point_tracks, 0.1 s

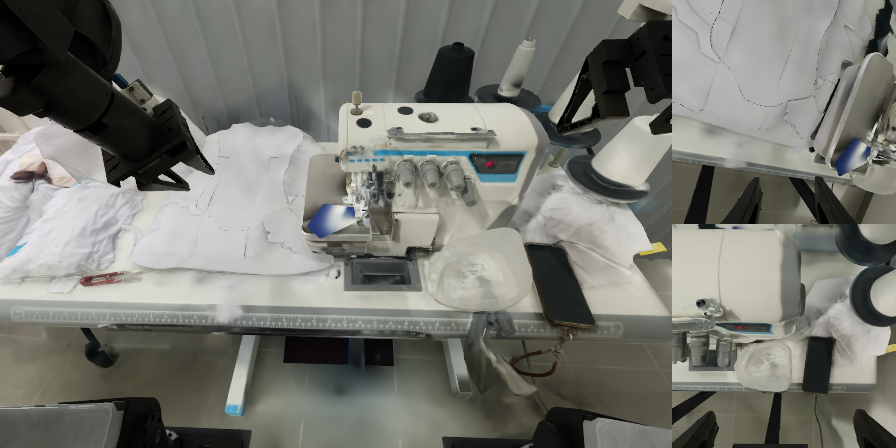R 284 -102 299, 2 23 97, 100 1 -2, 93. L -195 -66 408, 27 32 91, 85 -52 -7, 39. Camera 468, -2 -66 -75
0: (791.7, 14.2, 0.183)
1: (559.5, 123.6, 0.300)
2: (673.0, 123.6, 0.298)
10: (111.6, 121.0, 0.299)
11: (212.5, 164.6, 0.406)
12: (177.3, 187.6, 0.410)

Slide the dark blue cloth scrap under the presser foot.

done
